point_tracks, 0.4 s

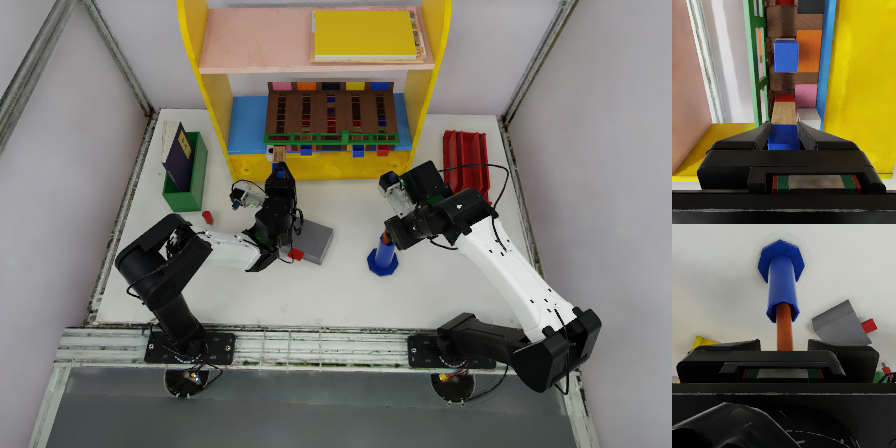R 136 12 868, -26 13 96, -85 44 -29, 45. L -128 -130 958, -4 -87 50, -2 50 87, 24. Camera 969, 1 -49 -87
0: (424.6, 222.3, 0.753)
1: (410.4, 223.0, 0.877)
2: (386.3, 236.4, 0.858)
10: (281.2, 212.3, 0.899)
11: (283.5, 175.2, 0.977)
12: (281.8, 164.1, 0.939)

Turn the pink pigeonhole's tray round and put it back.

0: (415.3, 223.8, 0.790)
1: (402.6, 223.7, 0.915)
2: (379.1, 236.5, 0.895)
10: (282.4, 200.2, 0.916)
11: (284.4, 163.5, 0.991)
12: (282.9, 153.6, 0.957)
